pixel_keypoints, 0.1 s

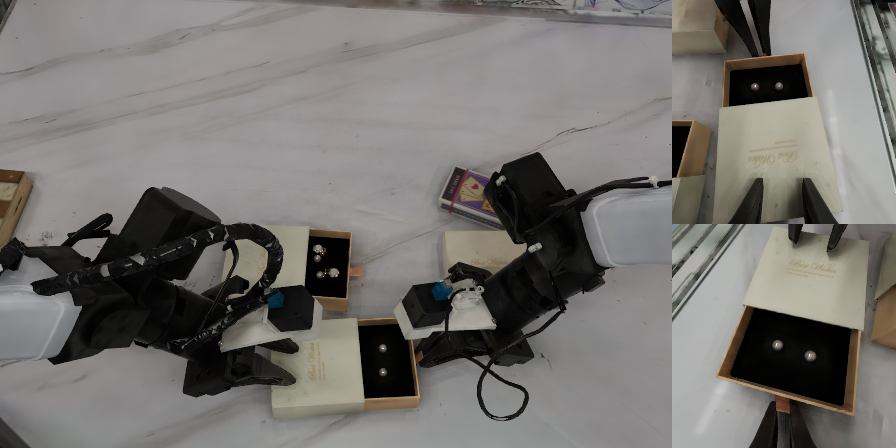R 97 134 729, -67 58 47, -31 -79 53, 10. L -52 136 698, 72 41 56, -5 84 -54, 30. Camera 707, 1 -55 -83

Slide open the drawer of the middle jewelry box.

R685601500598710502589677498 L347637495448736493452658496
